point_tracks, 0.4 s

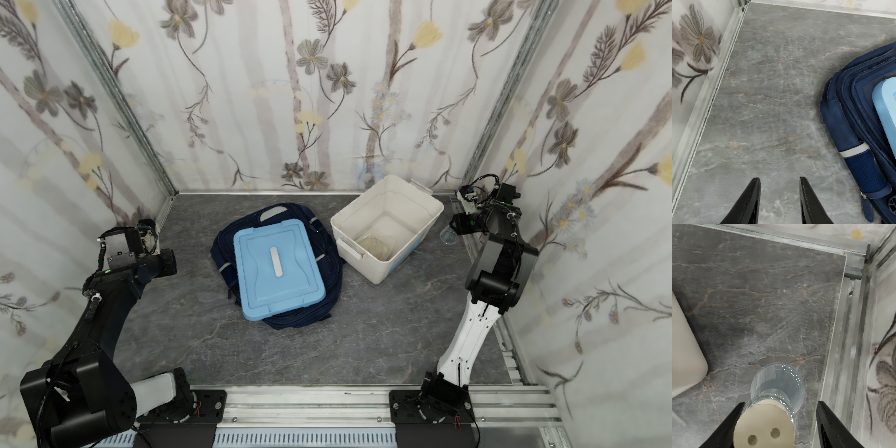R 414 -3 1027, -17 5 98, 97 -18 18, 51. L -470 97 844, -13 -7 99, 98 -15 12, 30. Camera 880, 1 -63 -77
0: (482.3, 221.0, 0.909)
1: (449.8, 225.2, 1.020)
2: (468.9, 221.3, 1.033)
10: (144.6, 268.7, 0.726)
11: (175.2, 257.8, 0.848)
12: (156.1, 260.7, 0.841)

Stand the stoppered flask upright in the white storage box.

0: (480.3, 220.3, 0.911)
1: (449.5, 224.6, 1.023)
2: (465.7, 221.2, 1.034)
10: (144.7, 268.6, 0.726)
11: (175.2, 257.7, 0.847)
12: (156.2, 260.6, 0.841)
